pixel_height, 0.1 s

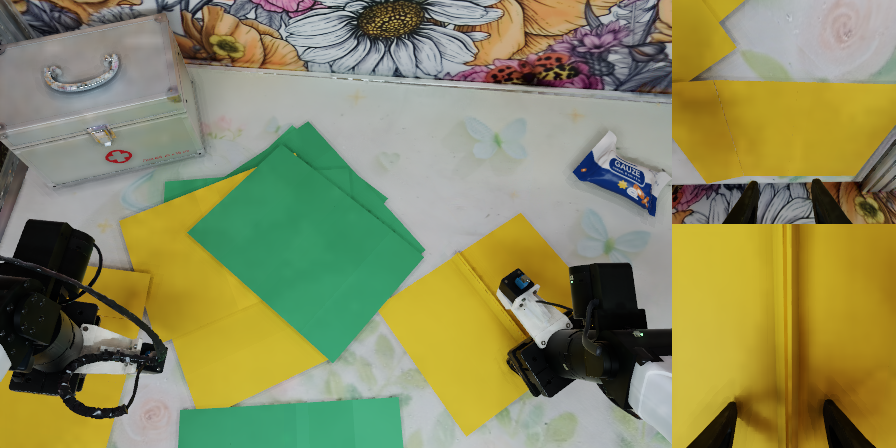R 267 756 137, -13 97 21, 84 0 54, 61. L -327 669 114, -23 97 2, -9 0 -100, 39. Camera 772, 0 92 40, 100 0 0

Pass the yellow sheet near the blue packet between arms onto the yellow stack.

R532358010496500499481 L072357103500500500501
